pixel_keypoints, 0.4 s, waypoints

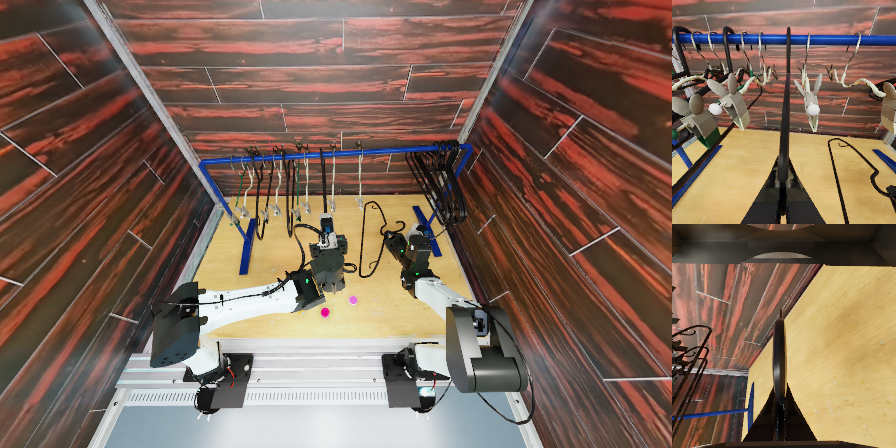R 196 37 779, -26 -54 80, 52 62 59, 4. L -30 5 615, -13 -78 61, 99 -12 6, 3. Camera 796, 0 -62 -79

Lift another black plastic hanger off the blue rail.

R568545500551513504553515496 L486554486489501490484500492
